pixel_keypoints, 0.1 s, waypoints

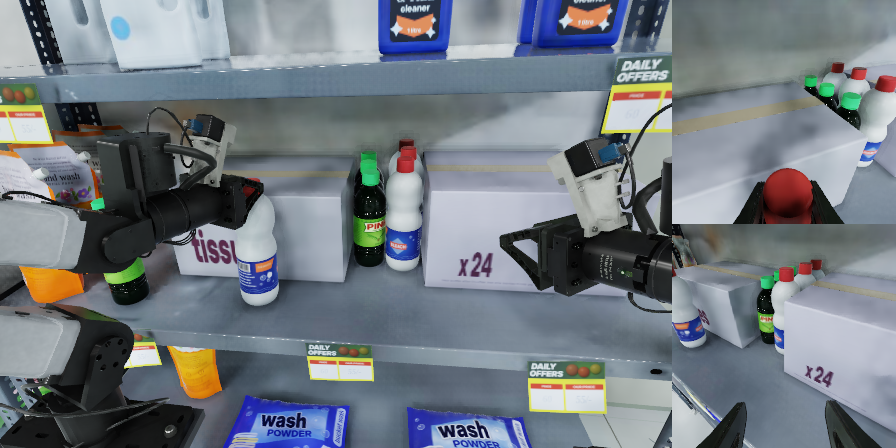R 231 15 465, -41 -17 90, 90 -23 37, 56. L -134 -57 598, 48 -30 83, 88 19 -44, 30. Camera 410, -4 -90 -43

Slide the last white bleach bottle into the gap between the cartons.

R802547486665525483712500491 L376440460434402477423400453
